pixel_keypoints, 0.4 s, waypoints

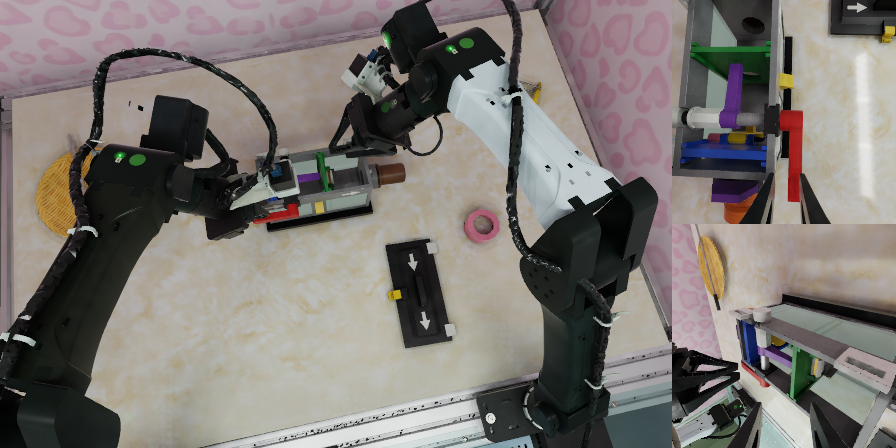R 11 -116 666, -68 35 64, 70 5 71, 34. L -116 -23 665, 49 13 86, 21 94 -26, 17. Camera 767, 0 -28 -96

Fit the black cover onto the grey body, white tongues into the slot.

R568328500494384498520394503 L362457475424496479421466478
